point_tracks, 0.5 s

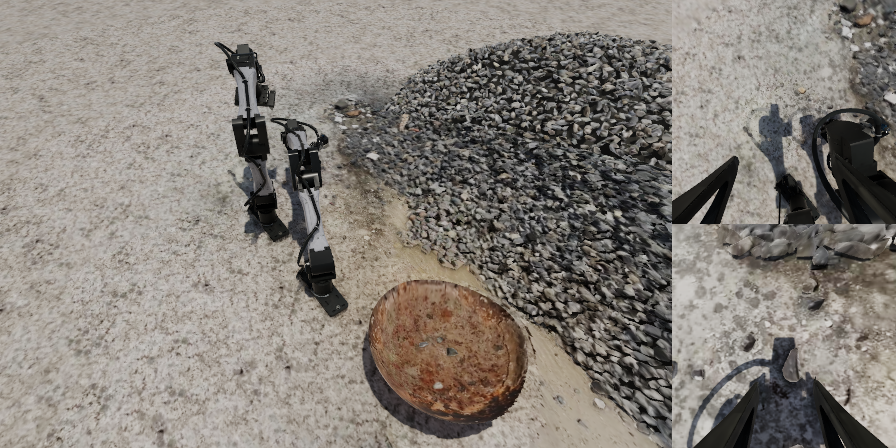R -90 -242 1608, 37 27 89, 62 64 -45, 53. L -280 -424 1407, 3 23 97, 100 5 -4, 92. Camera 1087, 0 -66 -75
0: (301.1, 152.8, 1.501)
1: (308.9, 160.3, 1.624)
2: (319.5, 170.5, 1.591)
10: (250.6, 87.8, 1.291)
11: (273.9, 107.2, 1.405)
12: (243.3, 106.1, 1.410)

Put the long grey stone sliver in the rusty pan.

0: (303.1, 158.1, 1.528)
1: (311.3, 165.7, 1.650)
2: (321.9, 175.2, 1.615)
